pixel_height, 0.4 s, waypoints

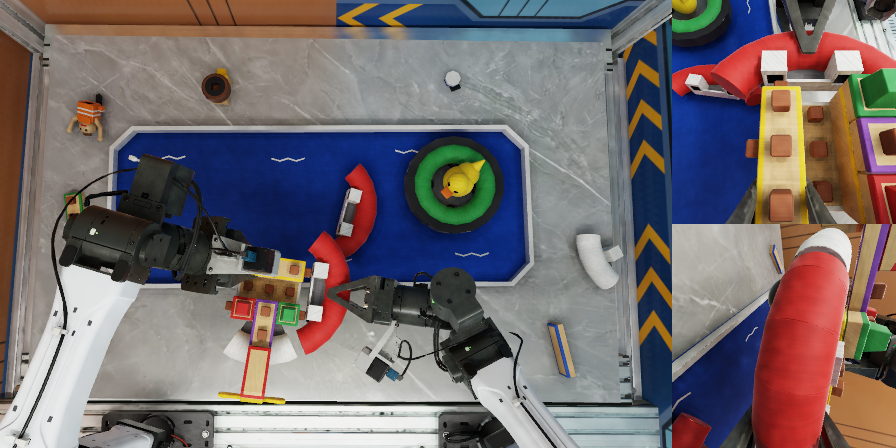R 9 704 -43, -96 25 12, -23 -97 11, 40. L -122 670 5, 60 79 -15, -14 -8 -99, 31. Camera 860, 1 100 10, 100 -1 0

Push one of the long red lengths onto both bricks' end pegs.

R336295154501498501460 L252265188499500499469
